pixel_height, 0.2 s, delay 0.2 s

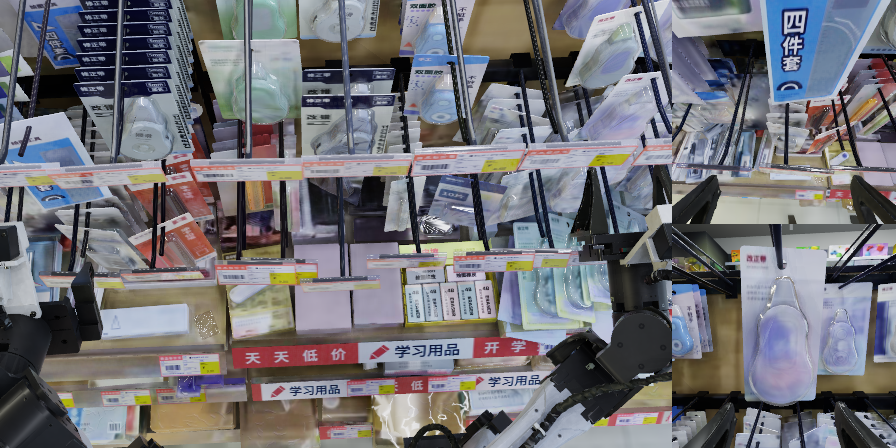R 312 776 357, -8 -30 95, 100 2 9, 71. L -311 802 253, -7 56 83, 100 1 8, 93. Camera 1213, 0 93 36, 100 0 0

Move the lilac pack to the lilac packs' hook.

done
